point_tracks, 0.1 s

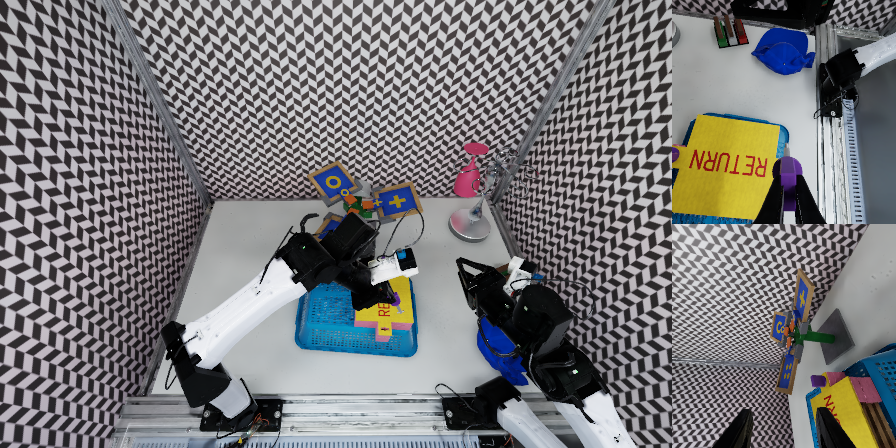R 280 100 671, -34 -56 76, 34 68 65, 45. L 113 153 643, 70 48 52, 7 69 -72, 9. Camera 905, -1 -63 -78
0: (503.9, 311.3, 0.580)
1: (461.8, 260.3, 0.650)
2: (463.7, 277.4, 0.692)
10: (351.0, 273.9, 0.580)
11: (390.8, 302.3, 0.632)
12: (388.2, 290.4, 0.653)

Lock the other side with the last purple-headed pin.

0: (505.5, 310.5, 0.577)
1: (464.0, 257.6, 0.641)
2: (465.2, 274.3, 0.687)
10: (359.2, 279.1, 0.585)
11: (385.0, 308.2, 0.656)
12: (384.0, 299.7, 0.670)
